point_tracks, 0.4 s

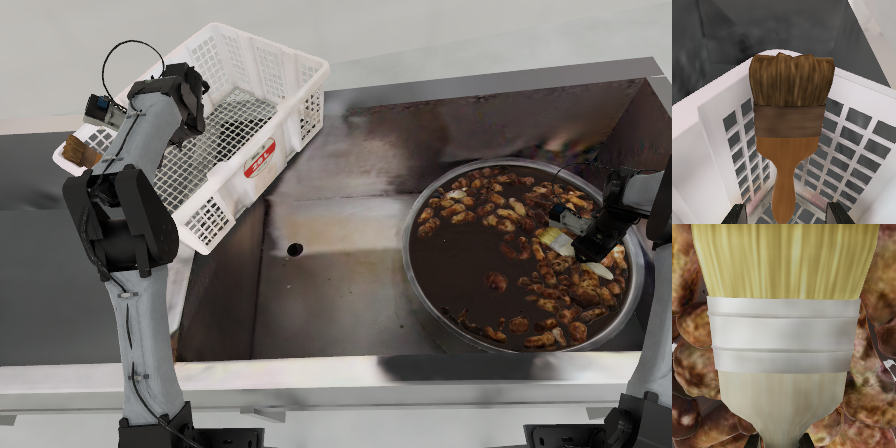R 579 75 956, 11 53 84, 76 -59 27, 19. L -415 -139 786, -88 22 41, -2 -90 44, 40. Camera 693, -12 -49 -86
0: (606.5, 229.7, 0.855)
1: (578.5, 261.2, 0.951)
2: (588.6, 251.0, 0.962)
10: (164.3, 132.2, 0.736)
11: (123.2, 139.1, 0.799)
12: (116.5, 164.6, 0.773)

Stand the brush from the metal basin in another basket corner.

0: (611.4, 222.7, 0.838)
1: (585.0, 252.4, 0.937)
2: (590.3, 247.1, 0.942)
10: (171.4, 138.1, 0.755)
11: (130.9, 145.4, 0.818)
12: (124.0, 170.0, 0.790)
